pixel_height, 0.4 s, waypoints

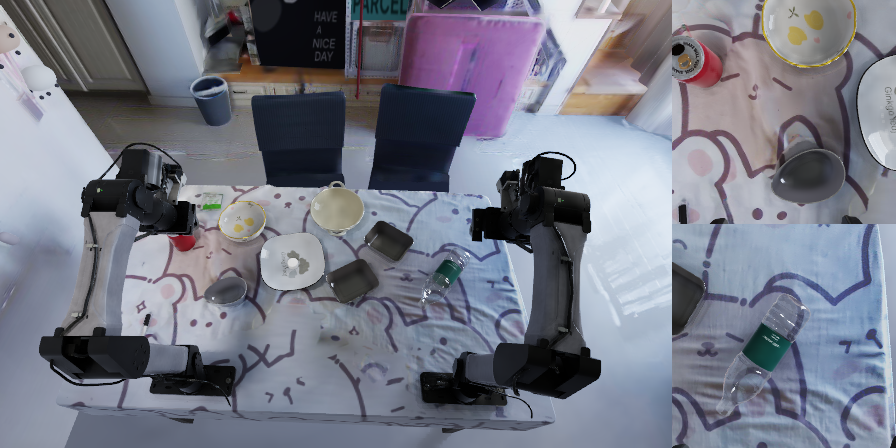R 350 661 439, 2 91 42, 100 3 -10, 92. L -351 666 464, 3 91 41, 100 -2 -3, 52. Camera 963, 0 82 57, 100 0 0

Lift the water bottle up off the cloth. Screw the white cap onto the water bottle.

R468247209472539509500 L248236188472464496499
